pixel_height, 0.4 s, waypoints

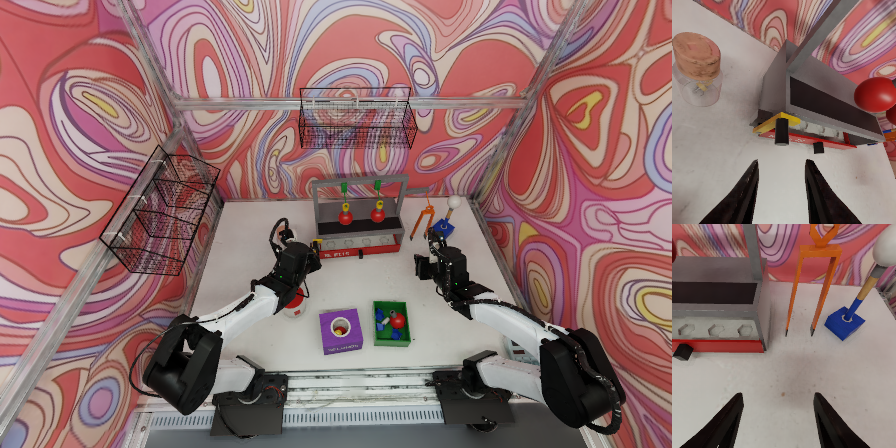R 288 755 493, -8 51 86, 100 -1 10, 59. L -85 735 494, 22 50 84, 85 -51 9, 41. Camera 891, 0 77 64, 100 1 0

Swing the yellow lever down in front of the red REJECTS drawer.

R425260128496498499501 L311253156500500500501
